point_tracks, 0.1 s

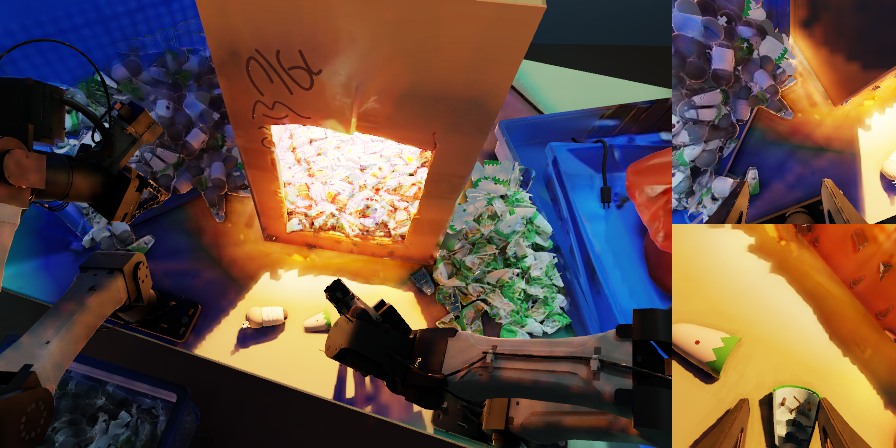R 42 163 726, -24 -14 96, 76 -64 10, 49. L -282 -54 641, 34 1 94, 80 52 -29, 52. Camera 1107, 0 -49 -87
0: (385.9, 350.6, 0.611)
1: (345.1, 334.3, 0.723)
2: (376.1, 307.1, 0.730)
10: (73.3, 179.3, 0.528)
11: (163.5, 199.9, 0.631)
12: (131.2, 175.8, 0.652)

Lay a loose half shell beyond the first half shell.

0: (386.3, 351.2, 0.598)
1: (343.6, 335.9, 0.708)
2: (375.2, 307.6, 0.717)
